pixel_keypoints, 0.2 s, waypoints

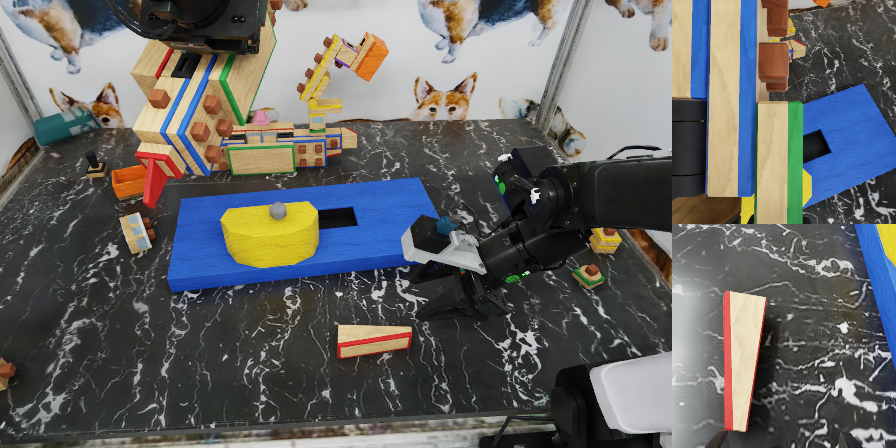R 109 91 545, -74 48 47, -8 -76 65, 49. L -93 -184 430, 21 0 98, 97 13 -21, 16. Camera 505, 0 -74 -67

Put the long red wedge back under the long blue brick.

R678560472599673457586600479 L340134502418227505400226498
